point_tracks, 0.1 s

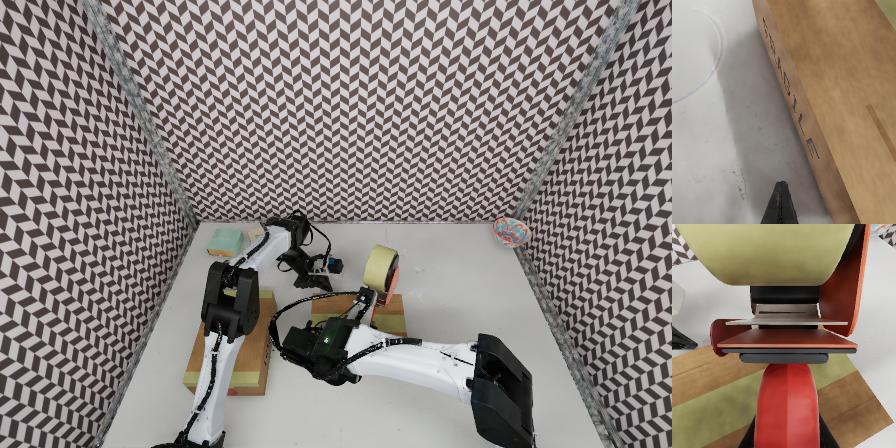R 65 225 737, 37 -14 92, 90 29 -31, 27. L -22 183 927, 63 68 37, -36 68 -64, 0. Camera 856, -1 -70 -72
0: (347.2, 349.9, 0.626)
1: (355.4, 319.6, 0.744)
2: (374.7, 327.7, 0.729)
10: (300.0, 261.6, 0.882)
11: (327.1, 291.5, 0.920)
12: (329.7, 285.8, 0.933)

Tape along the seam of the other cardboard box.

0: (345.4, 351.6, 0.635)
1: (359.1, 324.0, 0.749)
2: (367.2, 327.5, 0.743)
10: (300.0, 261.6, 0.882)
11: (327.1, 291.5, 0.920)
12: (329.8, 285.6, 0.933)
